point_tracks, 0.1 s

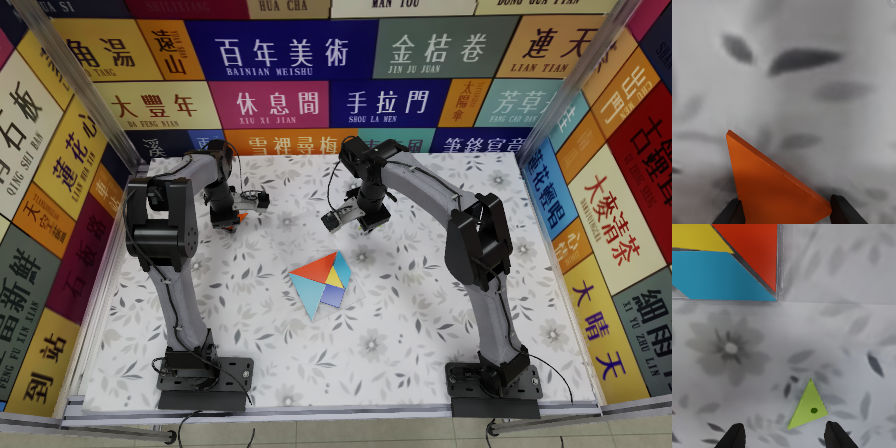R 63 -1 955, -12 52 85, -47 -78 41, 49. L -282 -6 1037, -1 50 87, 20 85 -49, 49. Camera 906, 1 -51 -86
0: (371.2, 195.4, 0.854)
1: (368.7, 234.7, 0.941)
2: (354.8, 213.1, 0.970)
10: (219.6, 196.5, 0.933)
11: (231.7, 232.8, 1.020)
12: (229.9, 210.9, 1.054)

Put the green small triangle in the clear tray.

0: (372.8, 190.7, 0.882)
1: (371.6, 229.3, 0.969)
2: (361.9, 207.7, 1.001)
10: (219.6, 196.4, 0.933)
11: (231.6, 231.8, 1.021)
12: (230.0, 211.8, 1.052)
